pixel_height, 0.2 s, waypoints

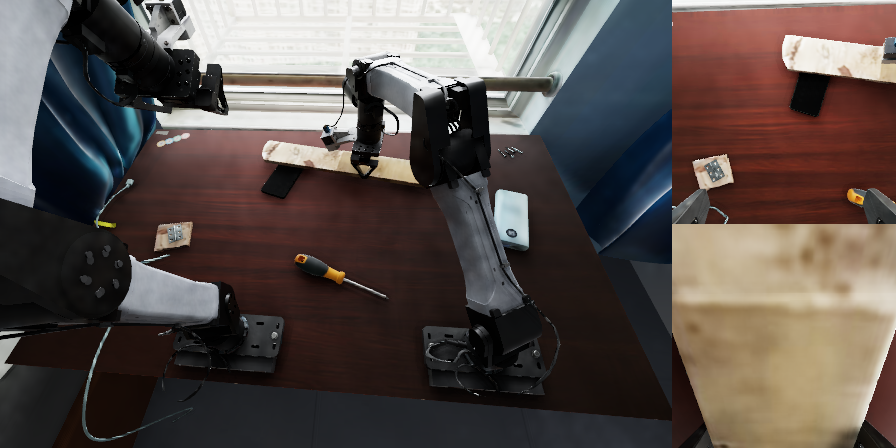R 61 534 525, 0 100 -1, 22 1 98, 78. L -238 263 394, 3 89 45, 99 2 -10, 95. Camera 568, -3 84 53, 100 4 0

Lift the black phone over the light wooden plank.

R366160058501500500458 L209114278495503502500
